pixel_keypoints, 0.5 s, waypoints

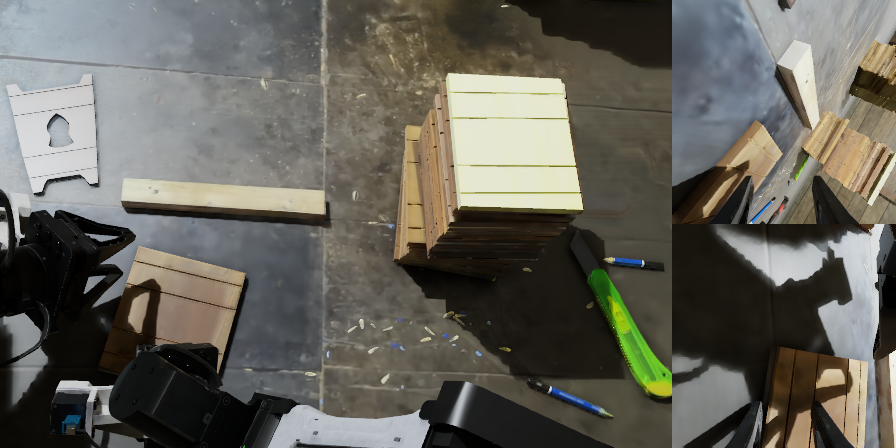R -189 145 839, -55 -20 81, 11 -98 -17, 37. L -220 31 843, 59 -17 79, 38 -80 -46, 45. Camera 871, 14 -39 -91

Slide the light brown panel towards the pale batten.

R385743512327726509330639508 L175586500
